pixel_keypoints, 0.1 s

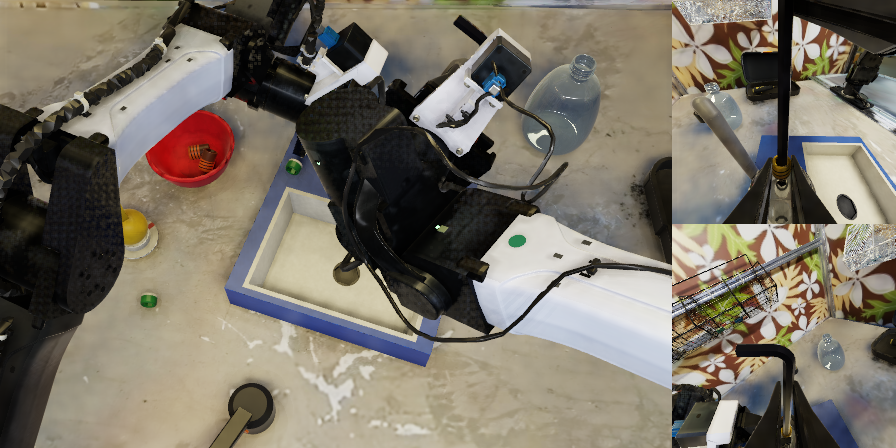R 106 -124 574, 43 -71 56, 80 59 13, 11. L 57 -93 690, 92 39 6, -33 83 -46, 18. Camera 696, 0 -48 -88

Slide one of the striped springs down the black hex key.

R566432512607287511624307509 L450301500550388502558351499
